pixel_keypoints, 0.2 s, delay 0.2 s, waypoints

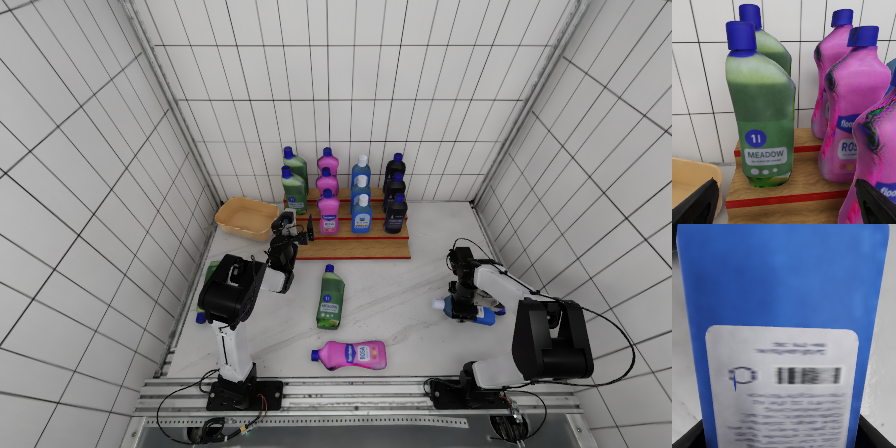R 396 272 869, 19 64 75, -17 77 -61, 72. L -135 -21 939, 8 -80 59, 100 5 -7, 91. Camera 889, -1 -64 -76

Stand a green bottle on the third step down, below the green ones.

R628602499622612492625646501 L462560479487527509454523512
